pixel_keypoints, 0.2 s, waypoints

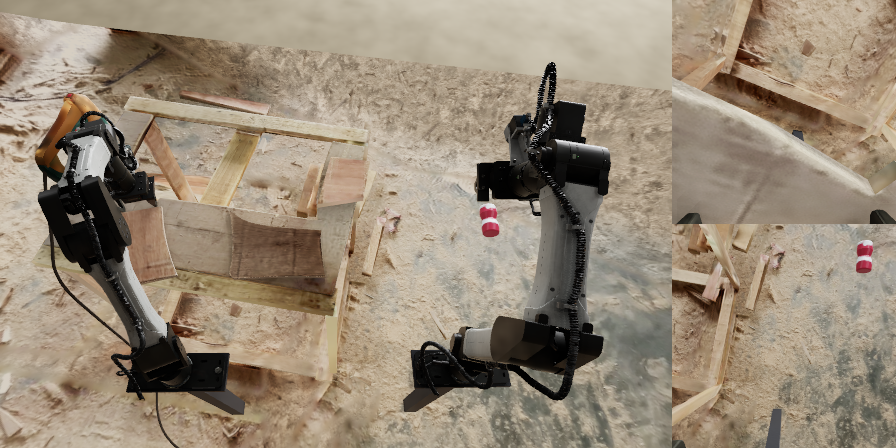R 320 -73 791, -1 2 100, 100 0 1, 94. L -501 -48 1048, -1 48 88, 97 -20 12, 75. Camera 1640, 1 -50 -87

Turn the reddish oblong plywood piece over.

R696431500 L284438492325474493284484491
